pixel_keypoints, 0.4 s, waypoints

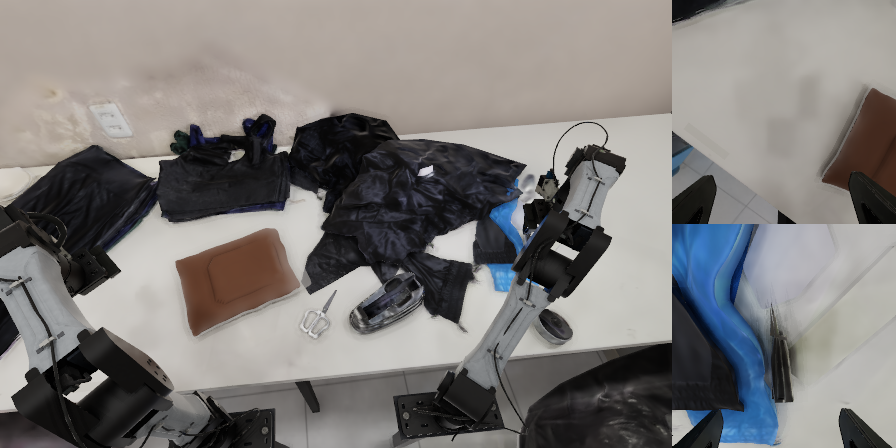R 515 17 891, 5 54 84, 100 4 -8, 79. L -477 125 690, -21 36 91, 69 -60 39, 89. Camera 837, -3 -57 -82

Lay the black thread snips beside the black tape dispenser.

R730469500683508500727511503 L223575500282568501224626498
